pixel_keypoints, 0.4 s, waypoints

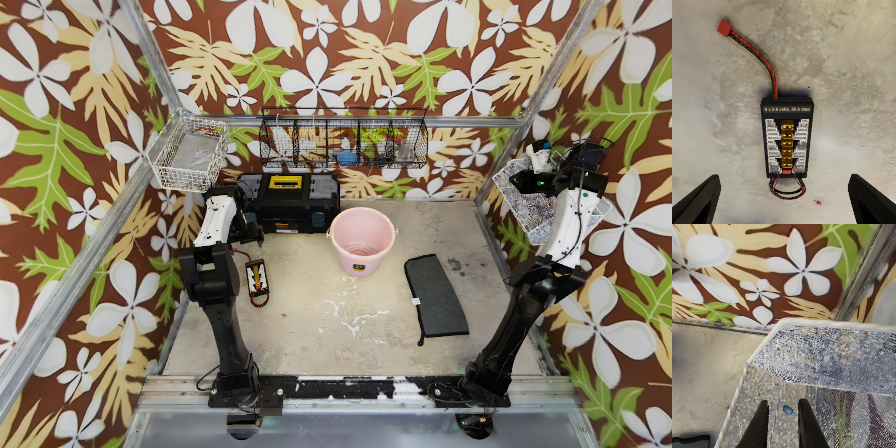R 564 -139 859, -14 -23 96, 99 -8 13, 17. L -302 82 922, 0 65 76, 95 -23 19, 89. Camera 894, 0 -63 -78

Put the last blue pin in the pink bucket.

R708445535670444532678444531 L401502500426531499397542501
